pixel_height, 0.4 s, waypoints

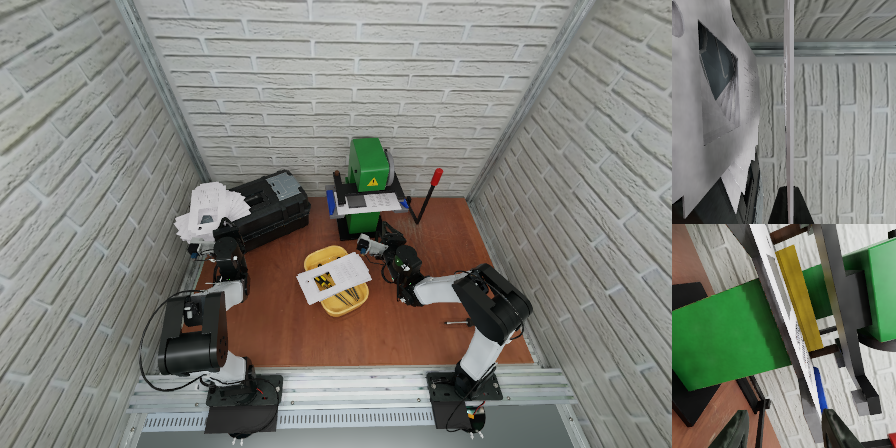R 174 724 547, -21 5 98, 31 -94 12, 45. L -327 672 529, -39 0 92, 0 -100 0, 2. Camera 900, 2 79 62, 100 -3 0

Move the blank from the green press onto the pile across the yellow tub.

R372219188513507464501 L225221228500500500498
